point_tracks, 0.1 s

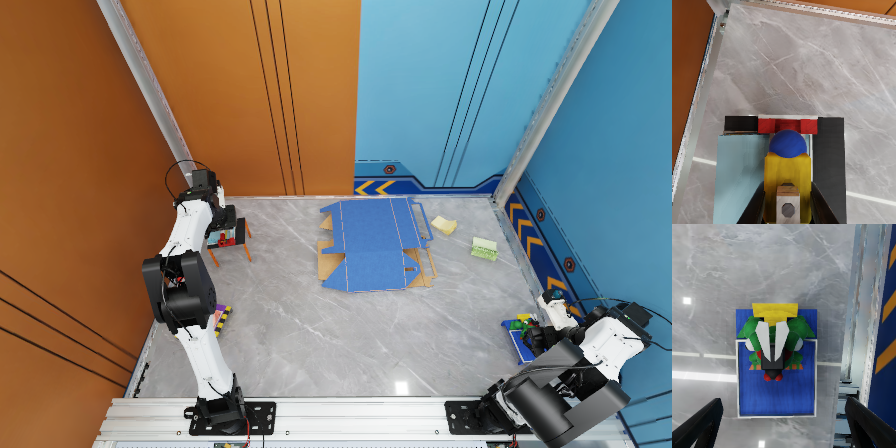R 525 291 784, 0 32 95, 100 -8 3, 93. L -346 0 967, -9 21 97, 98 -13 12, 28. Camera 875, -1 -65 -76
0: (580.0, 341.1, 0.670)
1: (522.8, 341.6, 0.782)
2: (566.6, 337.5, 0.785)
10: (213.3, 214.8, 0.850)
11: (232.6, 222.9, 0.970)
12: (216.8, 225.0, 0.964)

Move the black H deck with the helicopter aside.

0: (579.5, 341.0, 0.670)
1: (521.7, 341.7, 0.781)
2: (565.3, 337.4, 0.786)
10: (214.3, 214.7, 0.853)
11: (233.1, 222.1, 0.973)
12: (219.1, 224.0, 0.969)
